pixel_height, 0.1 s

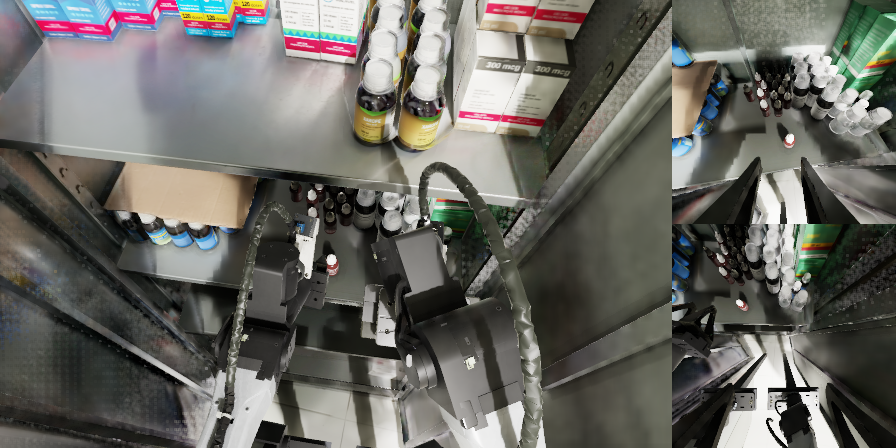R 105 549 184, 9 89 44, 99 -3 -13, 93. L -44 668 317, 24 58 78, 96 -1 -29, 41. Camera 843, 0 87 50, 100 0 0

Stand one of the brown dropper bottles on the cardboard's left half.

L321245170521500495499
